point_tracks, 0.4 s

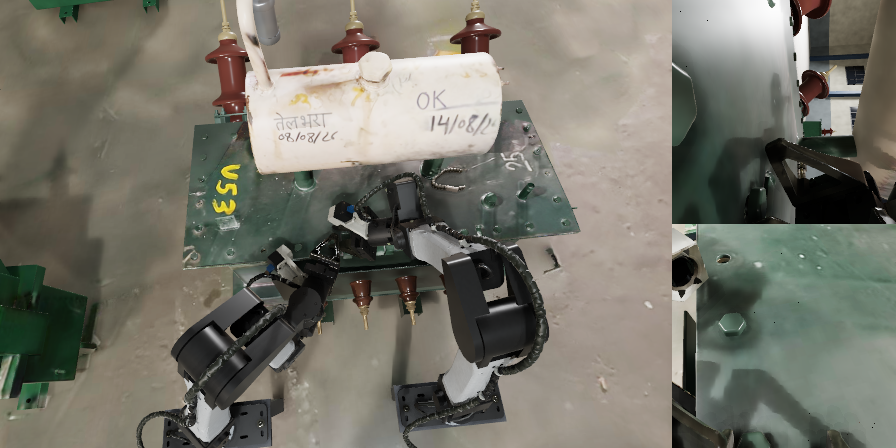R 0 29 846, -85 11 51, 15 -88 45, 45. L -9 50 828, 32 -80 51, 11 -50 -86, 77. Camera 803, -1 -38 -92
0: (385.9, 231.7, 0.785)
1: (333.7, 250.5, 0.832)
2: (338.2, 224.1, 0.861)
10: (312.0, 296.9, 0.767)
11: (334.0, 236.6, 0.786)
12: (329.4, 256.8, 0.869)

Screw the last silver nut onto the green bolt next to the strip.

0: (386.4, 226.1, 0.793)
1: (337.1, 254.6, 0.826)
2: (334.6, 230.1, 0.853)
10: (312.1, 295.0, 0.757)
11: (331.6, 232.9, 0.773)
12: (331.2, 253.3, 0.856)
